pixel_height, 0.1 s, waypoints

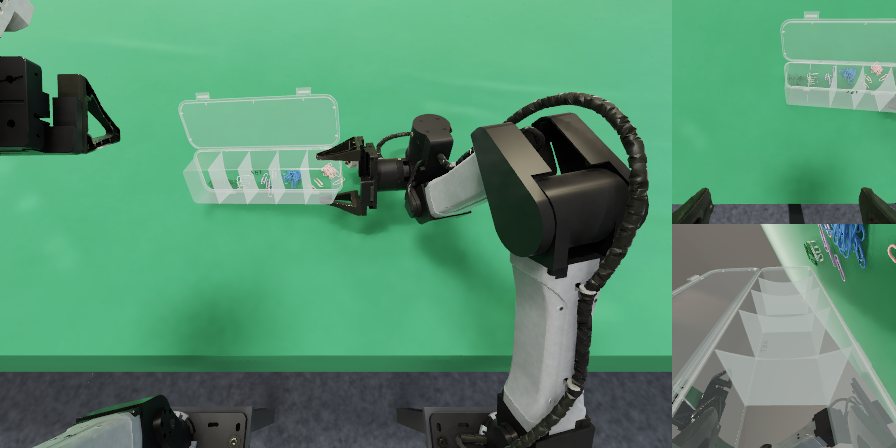R -17 474 337, -100 3 -6, 5 88 -48, 81. L -267 246 228, 1 87 49, 100 -2 1, 93. Camera 568, 1 89 46, 100 -1 0

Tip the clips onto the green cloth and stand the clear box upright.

R325179093500501500488 L061133322
